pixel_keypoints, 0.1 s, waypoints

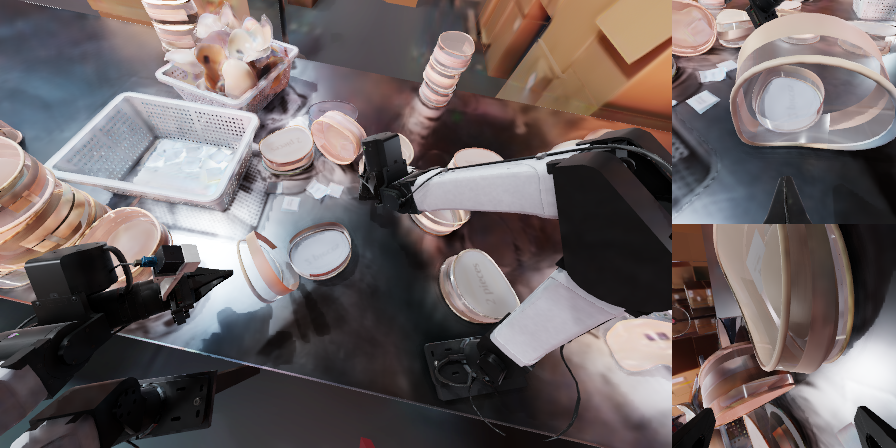R 93 -154 604, -5 -45 89, -6 89 45, 93. L -208 95 417, 77 -19 61, 51 76 -40, 0. Camera 530, 7 -48 -87

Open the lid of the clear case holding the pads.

R541433531535381521530446528 L310614499393583501390569501
